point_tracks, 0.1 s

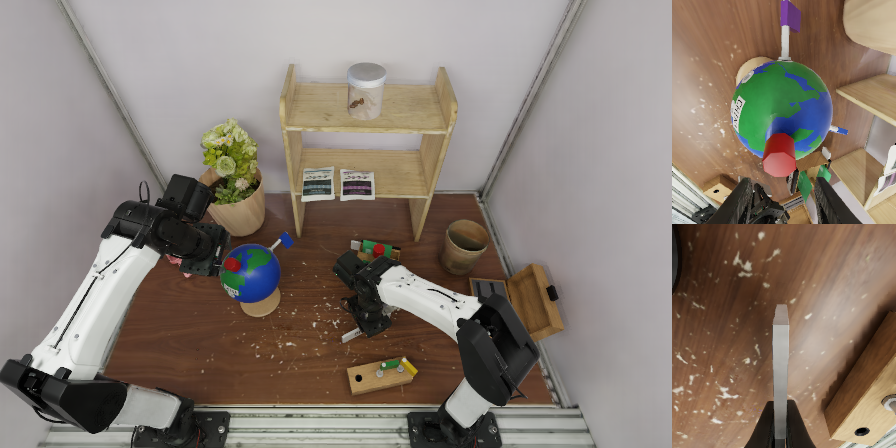R 77 258 844, 0 63 78, 46 69 -56, 6. L -247 76 731, 18 33 93, 17 -94 30, 47. Camera 883, 0 -64 -77
0: (370.2, 305.6, 0.750)
1: (363.9, 321.9, 0.851)
2: (369.2, 330.8, 0.837)
10: (190.8, 243.7, 0.620)
11: (227.1, 243.9, 0.741)
12: (218.8, 273.7, 0.721)

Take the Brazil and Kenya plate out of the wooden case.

0: (361.2, 311.1, 0.767)
1: (356.3, 328.2, 0.865)
2: (360.1, 335.0, 0.853)
10: (190.9, 243.5, 0.620)
11: (227.1, 243.7, 0.742)
12: (218.7, 273.9, 0.721)
